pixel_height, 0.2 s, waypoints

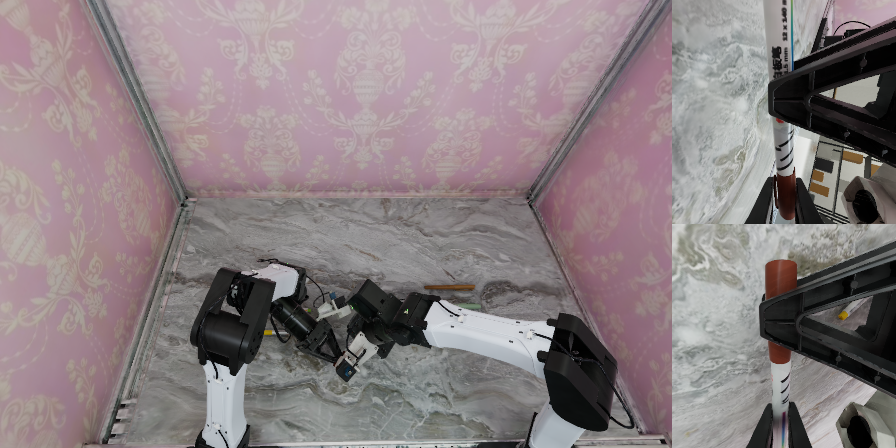R 66 816 333, -33 91 24, -75 -41 53, 9. L 19 821 283, 74 40 -54, 31 -92 -25, 13. Camera 891, 1 78 63, 100 -2 0

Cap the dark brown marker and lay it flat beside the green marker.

R360333075503502498494 L336362069497502503493
